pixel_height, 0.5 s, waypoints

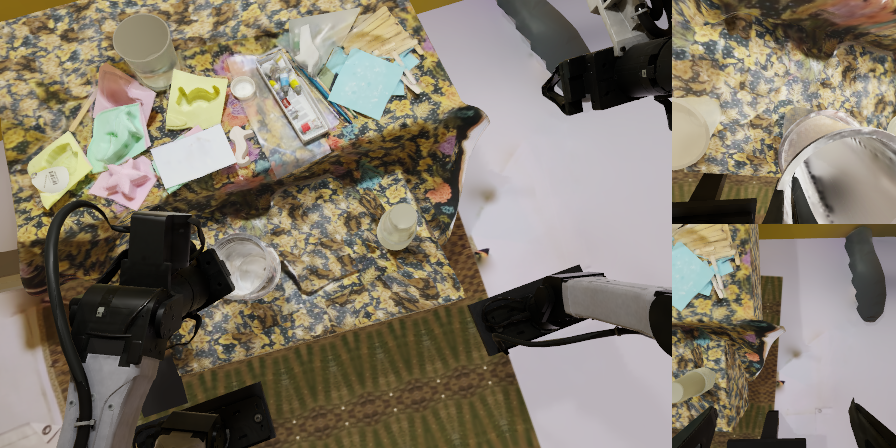R 323 524 336, -16 88 46, 95 1 32, 92. L -184 671 96, 8 95 29, 87 -21 44, 4. Camera 848, 0 97 26, 100 0 0

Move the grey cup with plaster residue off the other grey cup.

R583079324 L209272198502500500496
